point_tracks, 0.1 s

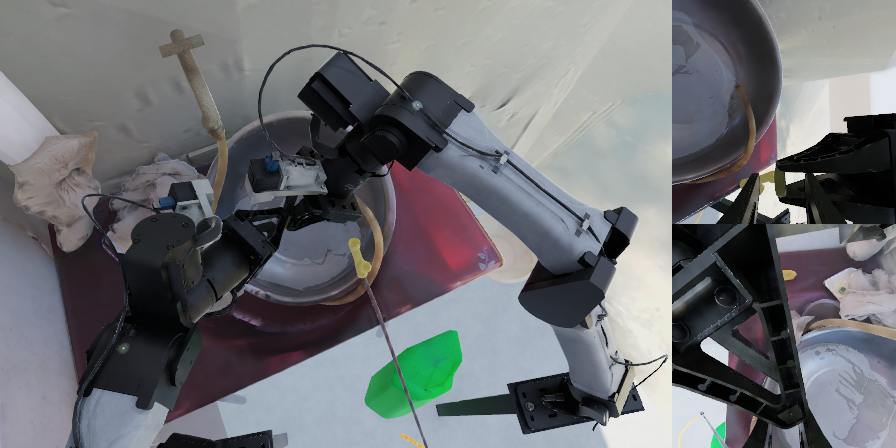R -60 -8 579, -64 53 56, -34 -84 42, 20. L -83 -2 569, 51 -50 70, 47 -52 -72, 34. Camera 771, 0 -42 -91
0: (349.3, 165.2, 0.512)
1: (296.8, 230.7, 0.571)
2: (288.1, 206.6, 0.587)
10: (211.8, 274.4, 0.486)
11: (282.5, 211.7, 0.550)
12: (268.0, 232.3, 0.589)

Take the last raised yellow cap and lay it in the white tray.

0: (348.7, 164.9, 0.513)
1: (296.2, 229.3, 0.572)
2: (288.3, 207.1, 0.588)
10: (216.6, 273.9, 0.488)
11: (283.9, 210.3, 0.555)
12: (269.2, 231.5, 0.593)
